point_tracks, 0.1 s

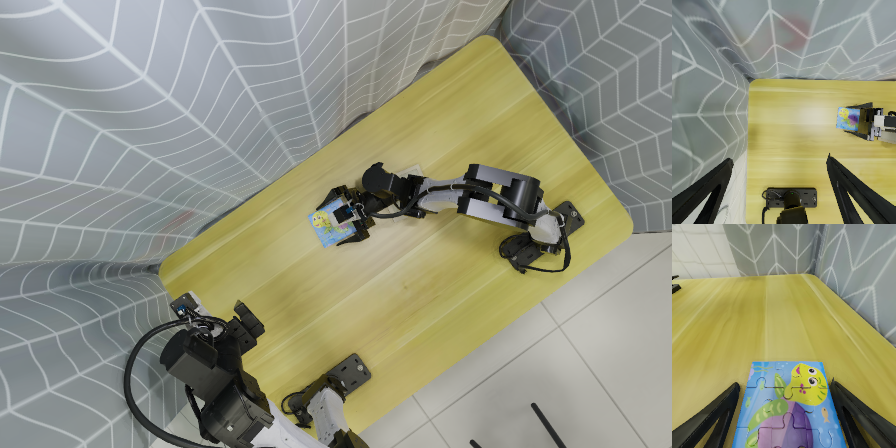R -11 2 1226, -81 46 36, -47 -88 5, 91. L -210 175 927, -26 -35 90, 81 -58 1, 92. Camera 1237, -1 -5 -100
0: (373.9, 200.9, 1.183)
1: (342.4, 245.7, 1.223)
2: (320.1, 204.2, 1.229)
10: (223.1, 361.5, 0.819)
11: (244.2, 303.8, 0.928)
12: (193.2, 340.4, 0.927)

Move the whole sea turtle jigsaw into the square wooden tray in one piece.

0: (373.3, 198.9, 1.165)
1: (340.2, 244.2, 1.202)
2: (317.8, 201.6, 1.205)
10: (223.0, 361.5, 0.819)
11: (244.1, 303.8, 0.928)
12: (193.1, 340.3, 0.927)
